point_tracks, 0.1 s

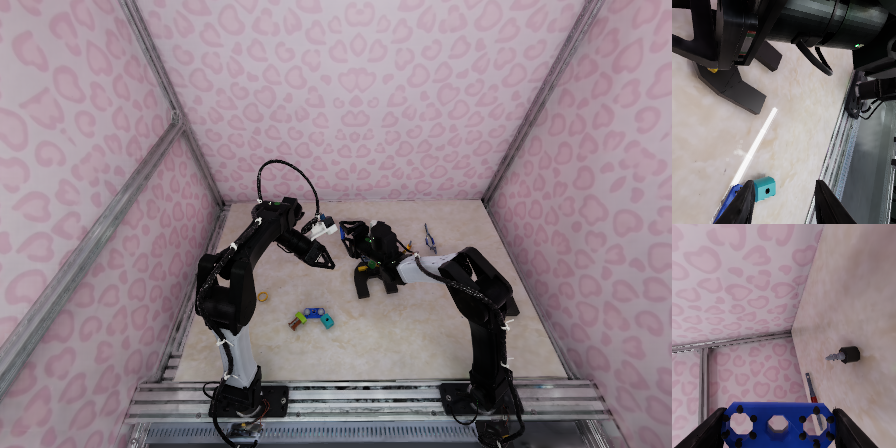R 27 26 940, -65 -40 65, 11 79 60, 67. L -24 117 819, 74 56 37, 41 6 -91, 41. Camera 872, -1 -66 -75
0: (370.2, 247.9, 0.862)
1: (342.9, 221.4, 0.914)
2: (345.3, 241.5, 0.966)
10: (295.4, 241.8, 0.774)
11: (332.0, 266.0, 0.791)
12: (324.0, 262.0, 0.846)

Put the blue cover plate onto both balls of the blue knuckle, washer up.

0: (373.6, 250.0, 0.823)
1: (343.2, 224.0, 0.858)
2: (342.1, 234.0, 0.890)
10: (292.9, 236.9, 0.771)
11: (331.3, 259.5, 0.781)
12: (326.3, 253.2, 0.839)
